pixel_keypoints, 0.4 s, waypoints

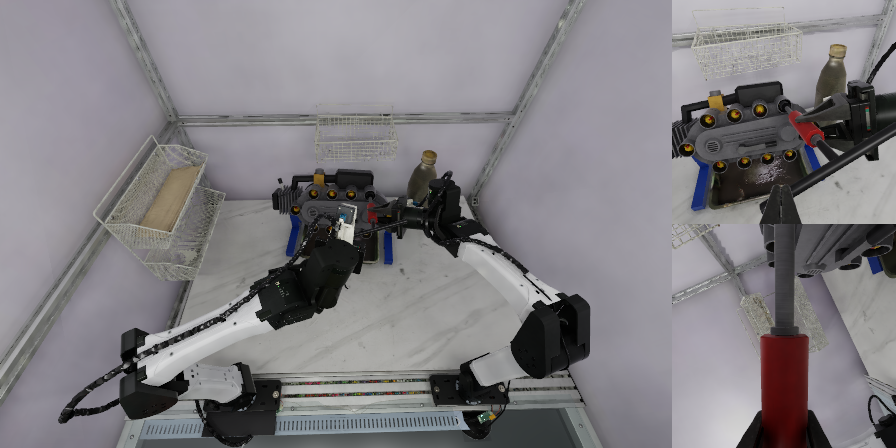R 98 -26 740, -91 -10 40, 9 90 42, 24. L 29 18 614, 28 -56 78, 95 25 -17, 0. Camera 881, 0 -64 -77

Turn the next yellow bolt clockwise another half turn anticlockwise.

R580490513536477526536487512 L502543589521497574513494574
